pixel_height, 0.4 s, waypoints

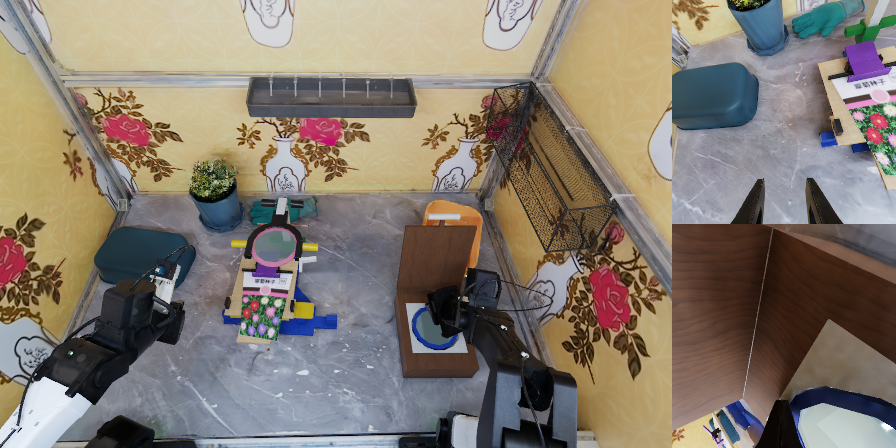R 239 829 446, -28 76 59, 29 65 -71, 0. L -321 699 375, 1 65 76, 97 19 -18, 29. Camera 902, 1 76 65, 100 -1 0

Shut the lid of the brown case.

R435301099504502498500 L168309200487499481501
